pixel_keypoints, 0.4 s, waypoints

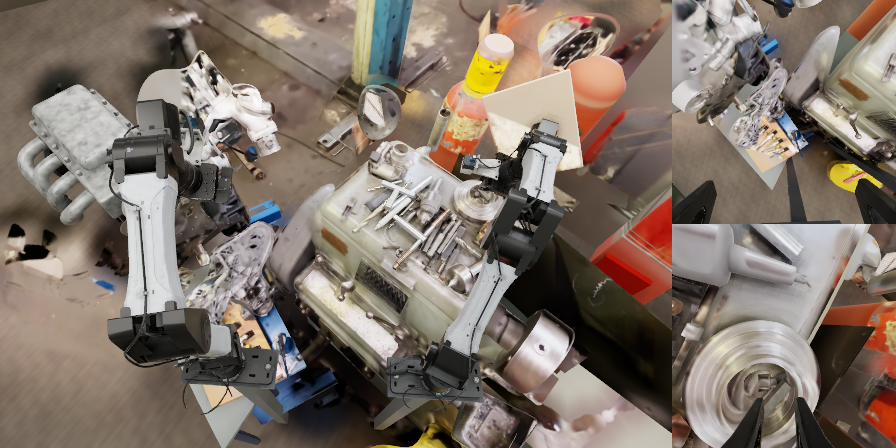R 394 -108 1056, -28 16 95, 26 -94 23, 23. L -261 -71 787, 3 9 100, 100 7 -4, 95. Camera 952, 1 -52 -85

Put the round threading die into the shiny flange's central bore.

R678419496645448497648430495
